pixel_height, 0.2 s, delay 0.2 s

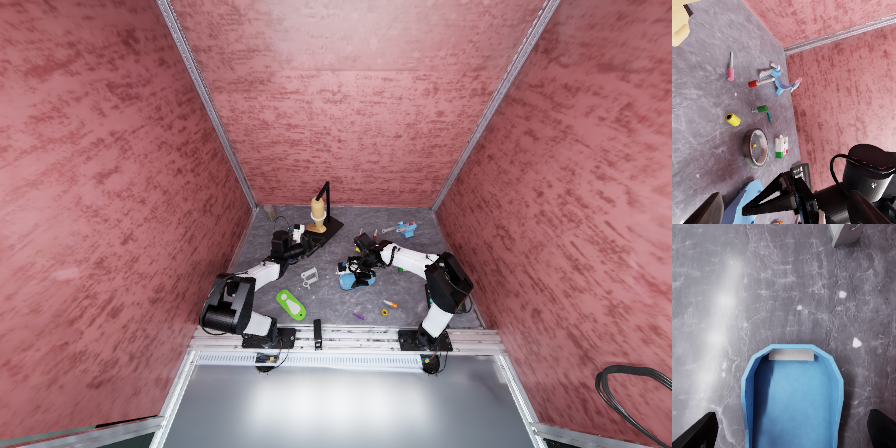R 77 804 364, -50 86 -11, -22 0 98, 88. L -64 696 473, 84 22 49, 33 -93 -14, 74. Camera 873, 1 77 64, 100 -1 0

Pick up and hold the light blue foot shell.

R349279043501503499501 L320243177500500500499
